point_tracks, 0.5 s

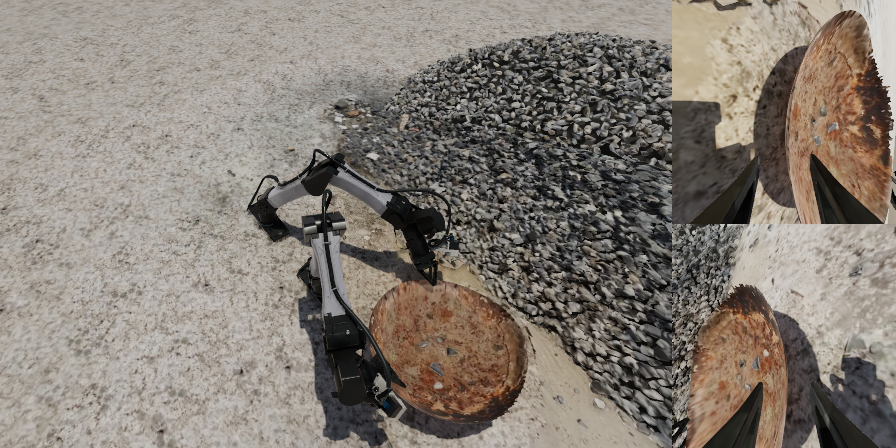R 139 396 914, 72 59 37, -62 78 -3, 45. L 290 167 1190, 39 91 14, -2 16 -99, 49. Camera 1087, 0 -66 -75
0: (359.4, 369.9, 0.870)
1: (403.8, 381.8, 0.915)
2: (386.6, 403.9, 0.913)
10: (416.7, 243.3, 1.173)
11: (433.4, 282.2, 1.156)
12: (428.4, 275.5, 1.224)

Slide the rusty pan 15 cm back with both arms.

0: (366.0, 373.2, 0.886)
1: (408.7, 384.7, 0.933)
2: (391.1, 405.7, 0.933)
10: (418.2, 250.1, 1.173)
11: (434.9, 289.0, 1.157)
12: (429.7, 282.0, 1.224)
